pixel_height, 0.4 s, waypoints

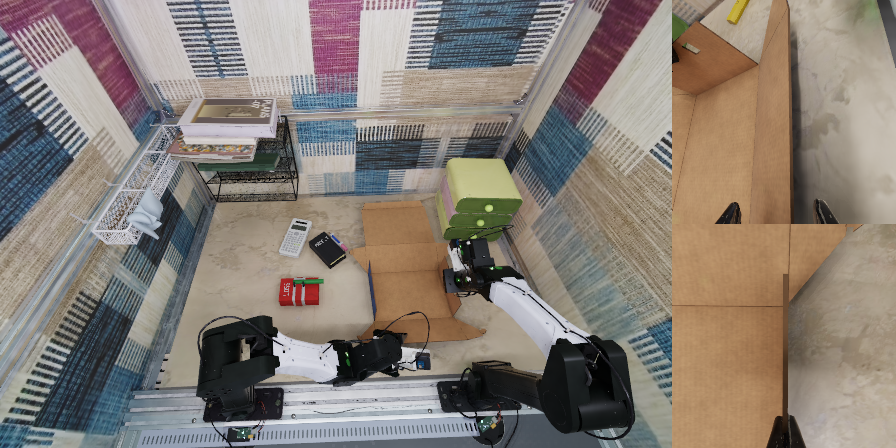R 332 793 412, 0 89 46, 100 -2 5, 2. L 161 808 234, 69 58 43, 4 57 -82, 40. Camera 883, -2 78 63, 100 3 0

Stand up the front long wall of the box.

R452280090500500500498 L403343070499499501501
